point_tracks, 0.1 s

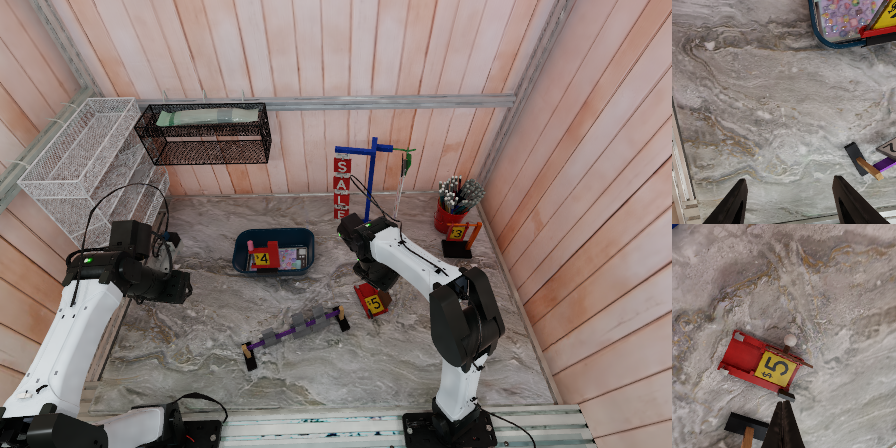R 118 153 877, 25 50 83, 73 47 -50, 0. L -367 150 766, 4 31 95, 99 8 -7, 60. Camera 893, 0 -64 -77
0: (374.0, 264.3, 0.777)
1: (378.1, 280.4, 0.882)
2: (384.1, 284.6, 0.872)
10: (145.1, 281.8, 0.652)
11: (192.7, 291.2, 0.763)
12: (159.0, 288.0, 0.769)

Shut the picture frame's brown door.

0: (379.8, 265.4, 0.777)
1: (379.6, 283.8, 0.880)
2: (386.7, 286.5, 0.872)
10: (145.0, 281.9, 0.652)
11: (192.5, 291.2, 0.763)
12: (158.9, 288.0, 0.769)
